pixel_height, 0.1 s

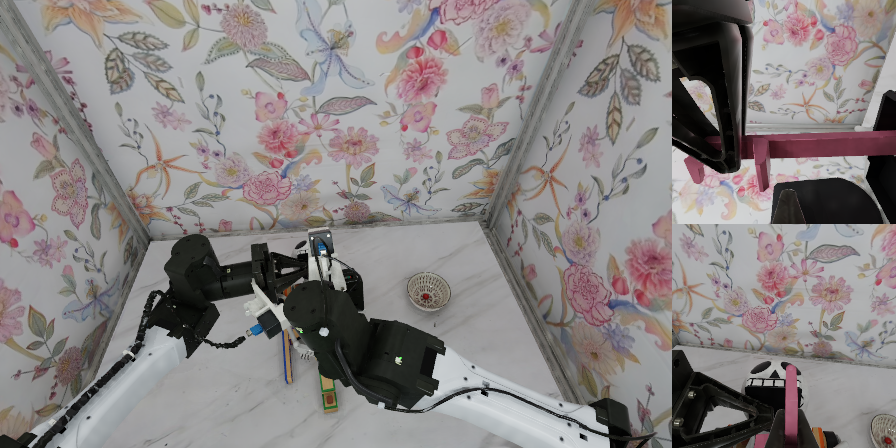R -34 457 354, -16 21 96, 98 -2 17, 6. L -62 495 376, 98 0 21, 0 100 0, 0. Camera 866, -2 72 70, 100 2 0

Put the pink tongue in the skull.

R321266399500500497494
